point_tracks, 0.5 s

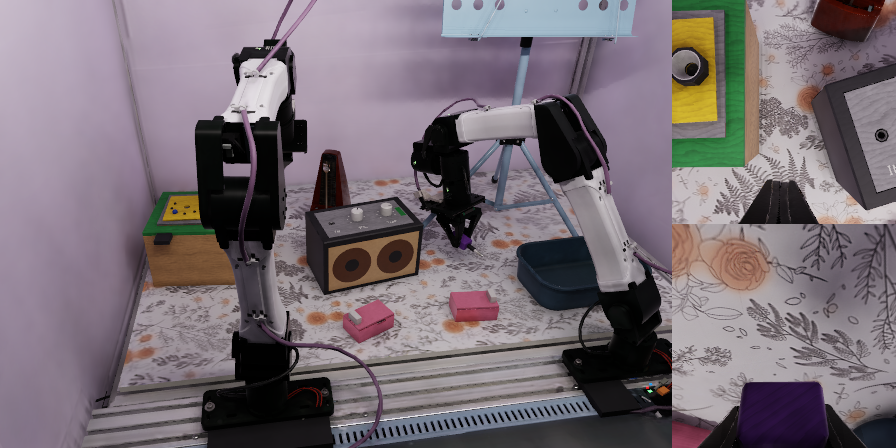R 268 33 1133, 16 91 39, 80 -35 49, 26. L -103 -110 976, -3 48 88, 100 -2 4, 0. Camera 688, 1 -85 -52
0: (456.6, 187.1, 1.086)
1: (453.5, 243.3, 1.121)
2: (468.0, 235.4, 1.144)
10: (276.0, 122.6, 0.871)
11: (285.9, 164.4, 0.977)
12: (275.1, 164.6, 0.976)

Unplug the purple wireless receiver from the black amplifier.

0: (459.9, 206.4, 1.111)
1: (461.9, 262.6, 1.131)
2: (474.4, 256.1, 1.152)
10: (276.7, 122.9, 0.872)
11: (286.8, 164.7, 0.978)
12: (276.0, 164.8, 0.977)
